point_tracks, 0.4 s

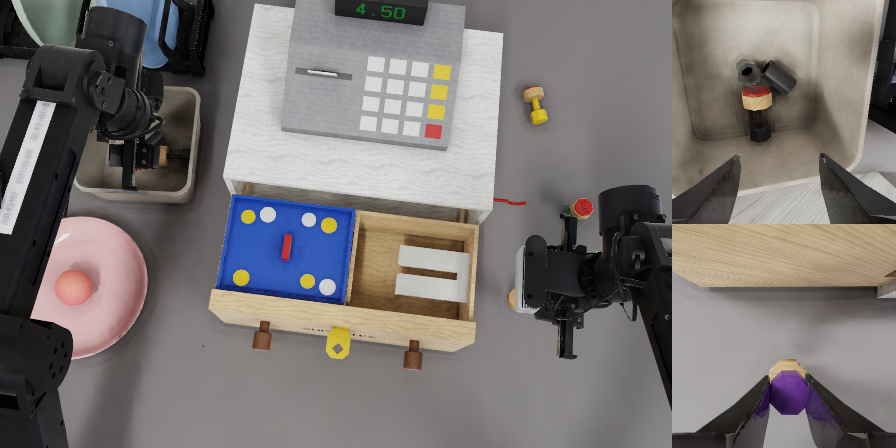R 248 89 835, -35 23 91, 13 -95 29, 21. L -240 -124 847, 0 3 100, 4 -100 3, 45. Camera 907, 2 -28 -96
0: (594.9, 279.3, 0.725)
1: (527.9, 309.1, 0.829)
2: (529.3, 277.7, 0.840)
10: (121.6, 110.9, 0.727)
11: (153.5, 104.7, 0.848)
12: (151.0, 154.0, 0.846)

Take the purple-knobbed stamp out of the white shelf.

0: (588.2, 281.0, 0.745)
1: (523.2, 301.0, 0.851)
2: (523.9, 286.1, 0.856)
10: (121.6, 110.9, 0.727)
11: (153.5, 104.4, 0.848)
12: (150.9, 154.2, 0.846)
